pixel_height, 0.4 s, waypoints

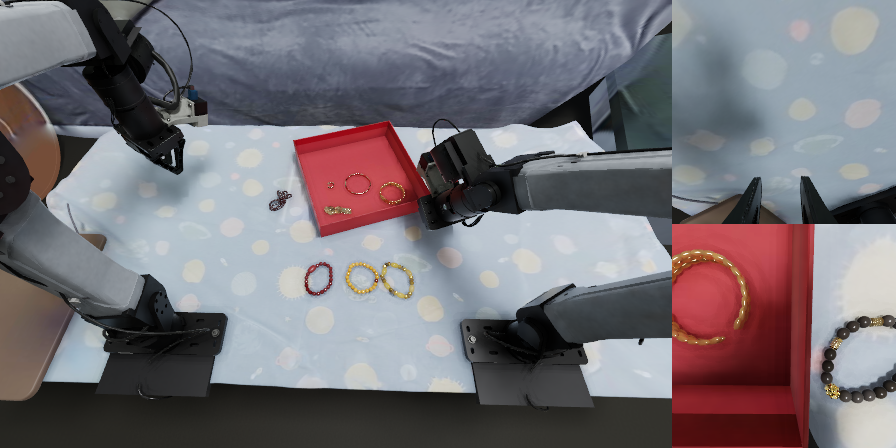R 201 533 330, -11 92 37, 95 -1 31, 14. L -320 428 379, 0 100 -3, 81 -1 -58, 30. Camera 548, 0 87 50, 100 0 0

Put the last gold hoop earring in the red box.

R432208038500500500486 L172165120500500500501
